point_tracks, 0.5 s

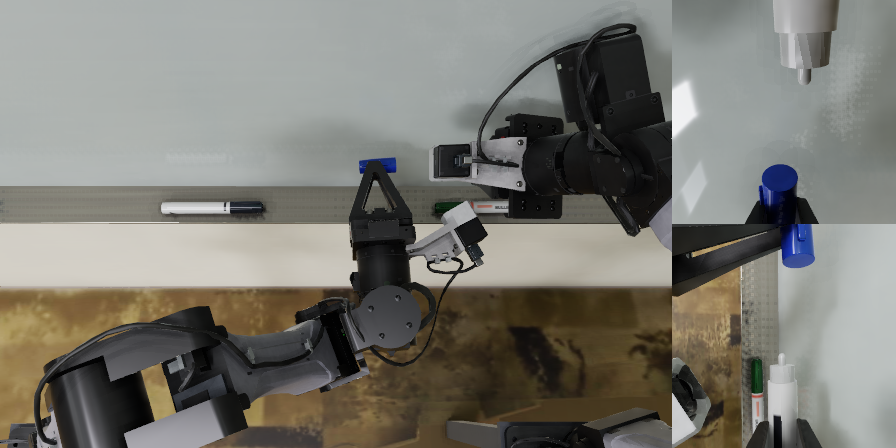R 164 -58 657, -43 -2 90, 1 -100 -1, 16. L 45 -56 665, -6 -97 25, 2 25 97, 17. Camera 787, 1 -29 -96
0: (564.7, 164.2, 0.549)
1: (481.0, 188.3, 0.658)
2: (481.4, 156.4, 0.657)
10: (384.1, 279.5, 0.634)
11: (375.2, 180.5, 0.683)
12: (376.6, 169.6, 0.647)

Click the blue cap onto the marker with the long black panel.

0: (564.8, 164.7, 0.549)
1: (481.4, 182.1, 0.658)
2: (481.6, 164.3, 0.658)
10: (391.6, 285.5, 0.642)
11: (387.0, 185.1, 0.684)
12: (386.4, 179.4, 0.664)
